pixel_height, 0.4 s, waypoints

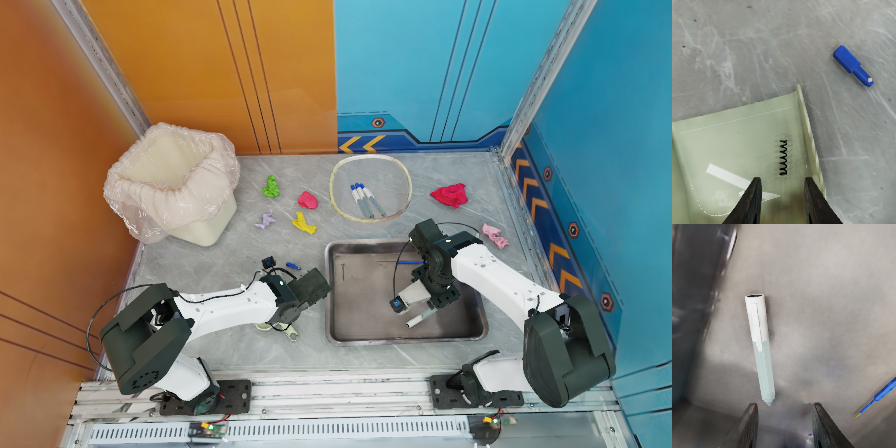R 206 836 328, 0 100 2, -47 -2 88, 37. L -159 868 336, -22 87 44, 91 2 42, 30. Camera 912, -2 84 55, 100 2 0

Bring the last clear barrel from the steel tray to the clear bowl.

R430304066497493499501 L282300045500500500501
